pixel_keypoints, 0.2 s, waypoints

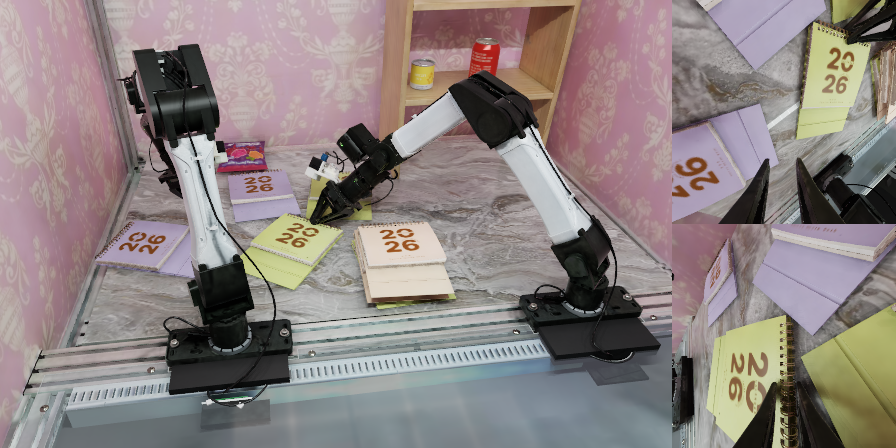R -41 -11 1173, -74 62 27, 40 8 91, 21. L -259 -42 1058, 37 80 47, 85 -10 -51, 28. Camera 657, 0 -83 -55

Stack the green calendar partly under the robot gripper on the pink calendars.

R523448501483500509487502493 L341392500381467498362471501
